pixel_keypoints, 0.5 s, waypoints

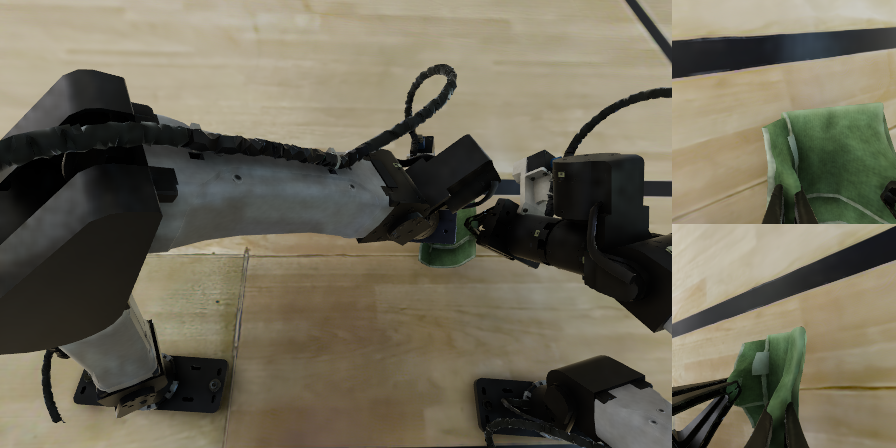R 211 1 527, -35 -15 93, 85 36 38, 9. L 142 -4 548, 36 4 93, 93 5 -36, 9. Camera 562, 4 -48 -88

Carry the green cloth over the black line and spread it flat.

R711530494635507501645514494 L575482458594493469580492464
